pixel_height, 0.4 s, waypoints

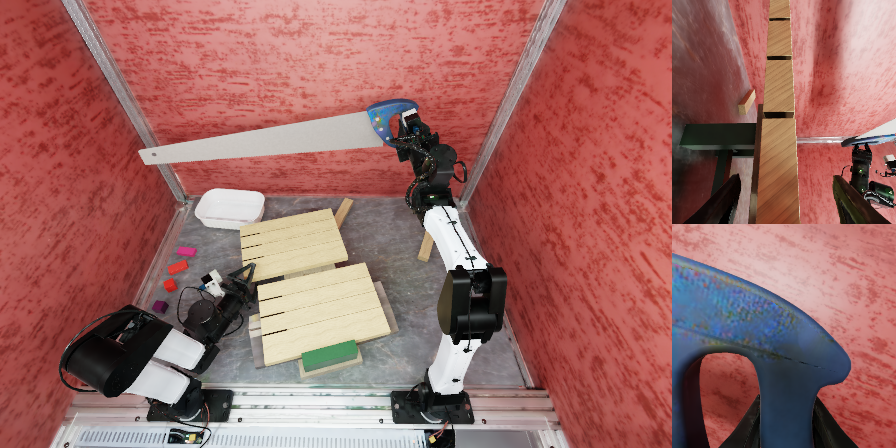R 185 417 687, -22 -33 92, 92 -38 8, 28. L -230 736 429, 41 0 91, 1 -100 -1, 63. Camera 885, 0 77 64, 100 0 0

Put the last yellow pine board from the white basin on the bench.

R408121470500500500472 L257275149500518500501
